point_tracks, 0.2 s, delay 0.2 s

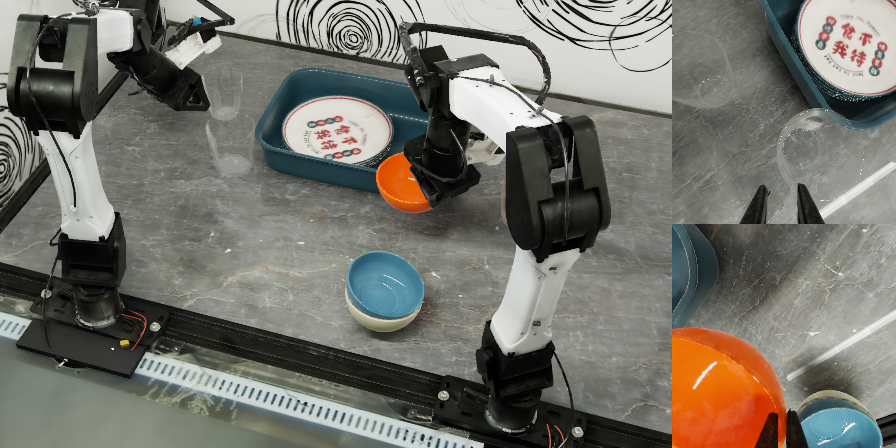R 142 -40 1374, -5 57 82, 49 73 -48, 5. L -228 -202 1569, 49 33 81, 69 42 -59, 20. Camera 1089, 0 -71 -70
0: (445.7, 143.5, 1.276)
1: (429.4, 190.3, 1.380)
2: (438.8, 202.6, 1.368)
10: (151.4, 68.4, 1.472)
11: (205.6, 106.1, 1.557)
12: (191.2, 97.8, 1.580)

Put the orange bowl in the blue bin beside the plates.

0: (448.2, 108.8, 1.317)
1: (430.7, 152.4, 1.425)
2: (436.9, 162.6, 1.416)
10: (151.6, 68.4, 1.472)
11: (205.9, 106.2, 1.557)
12: (191.2, 97.8, 1.581)
